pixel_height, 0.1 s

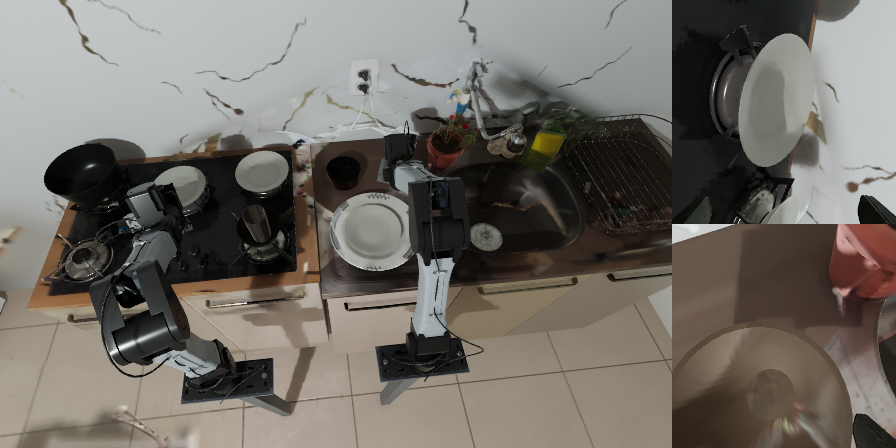R 182 837 689, 25 75 61, 94 -4 -34, 83. L -450 752 536, -29 55 78, -20 -84 51, 84. Camera 902, -2 85 53, 100 3 0

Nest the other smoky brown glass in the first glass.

R402158139511498502501 L173203150
